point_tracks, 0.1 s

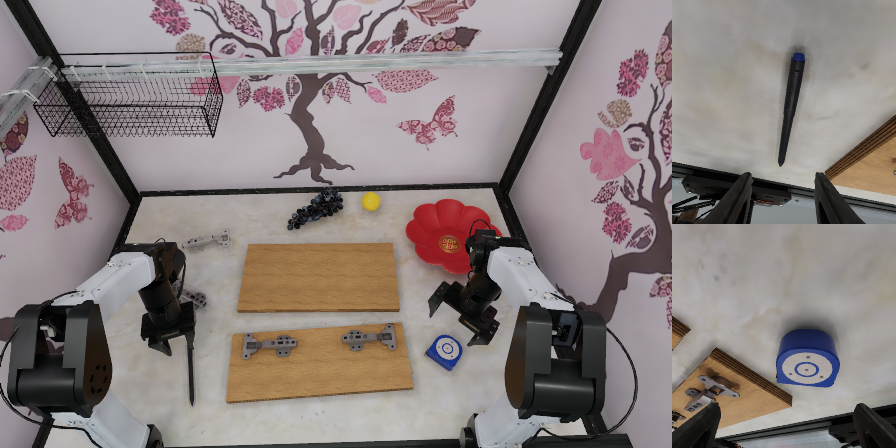R 252 223 851, -22 70 68, 76 56 -34, 93. L -336 264 847, 7 83 56, 94 -24 23, 43. Camera 891, -1 -63 -77
0: (477.5, 294.8, 0.770)
1: (430.1, 310.5, 0.870)
2: (474.9, 344.2, 0.832)
10: (162.9, 306.7, 0.780)
11: (195.3, 341.6, 0.855)
12: (165.0, 350.7, 0.840)

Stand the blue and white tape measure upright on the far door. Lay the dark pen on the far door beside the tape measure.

0: (475.8, 297.6, 0.775)
1: (431.5, 319.1, 0.870)
2: (478.3, 351.0, 0.823)
10: (161.5, 304.7, 0.781)
11: (195.8, 341.9, 0.849)
12: (165.2, 350.1, 0.838)
